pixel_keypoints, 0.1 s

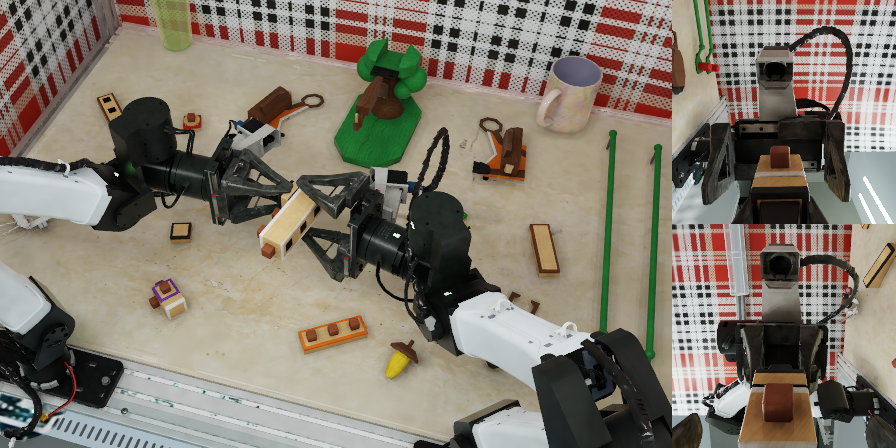R -35 -19 943, -86 -39 33, -1 65 76, 94. L -67 -35 955, 96 22 -17, 1 -65 -76, 31. Camera 952, 0 -64 -77

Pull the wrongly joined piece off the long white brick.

R558531502472427501474518501 L360429500448451512447466488
